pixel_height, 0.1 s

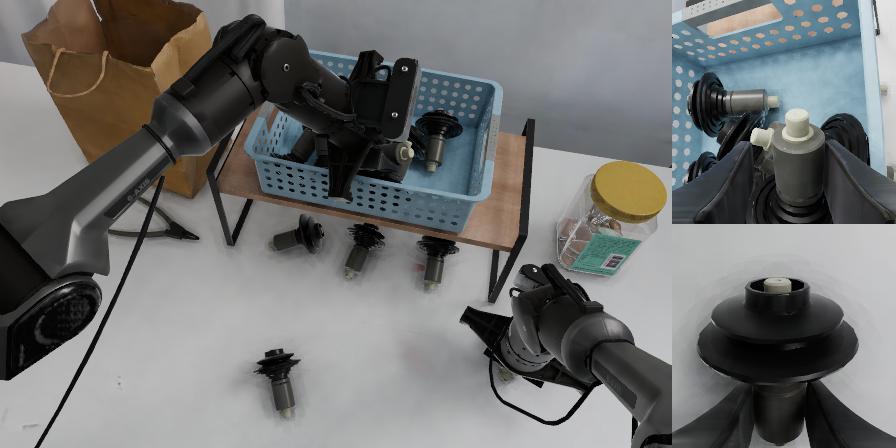R 237 706 266, 12 98 17, 82 0 -58, 26. L 62 481 438, 57 78 26, -22 44 -87, 37. Camera 729, 0 82 57, 100 0 0

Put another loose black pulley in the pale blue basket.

R520352051501502501474 L379139276503503500501
